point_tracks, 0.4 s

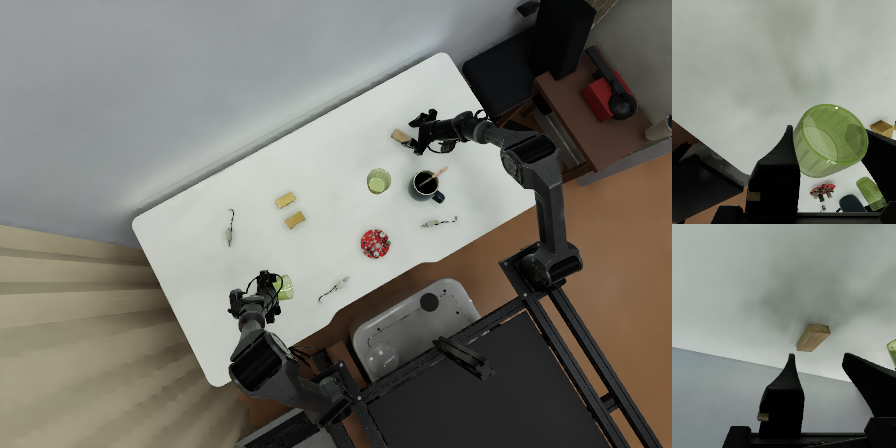R 229 -278 1259, -54 -8 84, -35 93 -14, 62. L -184 193 1172, 6 -8 100, -12 -99 -7, 64. Camera 1258, 0 -15 -99
0: (438.5, 130.5, 1.158)
1: (413.8, 123.1, 1.265)
2: (405.1, 146.7, 1.253)
10: (262.7, 301.5, 1.053)
11: (270.5, 276.2, 1.169)
12: (274.4, 304.7, 1.175)

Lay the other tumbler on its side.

0: (438.5, 130.5, 1.158)
1: (413.8, 123.1, 1.265)
2: (405.2, 146.7, 1.253)
10: (251.6, 304.1, 1.067)
11: (276.1, 289.0, 1.177)
12: (277.2, 303.9, 1.175)
